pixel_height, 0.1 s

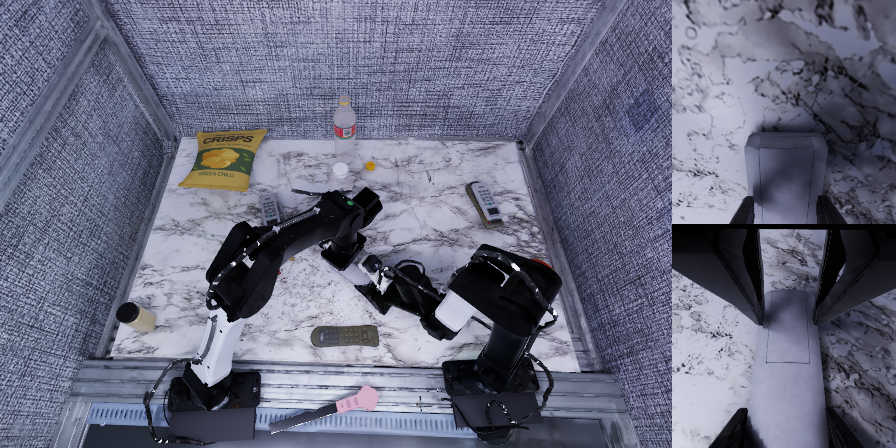R 53 868 345, -68 51 53, 61 0 79, 44. L 0 844 389, 1 100 0, 62 0 78, 33. Camera 882, -2 86 51, 100 3 0

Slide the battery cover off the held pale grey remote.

R365281014500500500476 L344263032500500501501
